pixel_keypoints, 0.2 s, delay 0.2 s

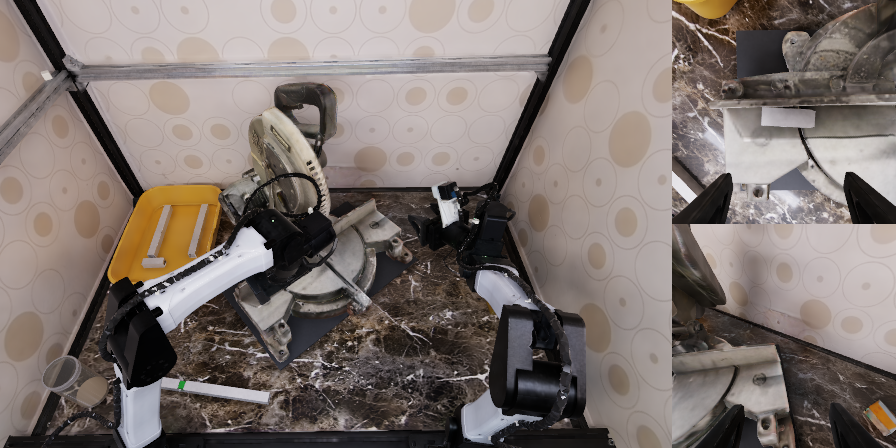R 207 -24 883, -50 -46 74, 86 -39 33, 61. L -131 122 820, -24 36 90, 76 -50 41, 82. Camera 882, -1 -64 -77

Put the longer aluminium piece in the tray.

R625522500573496499602474501 L442565548457566542416603543
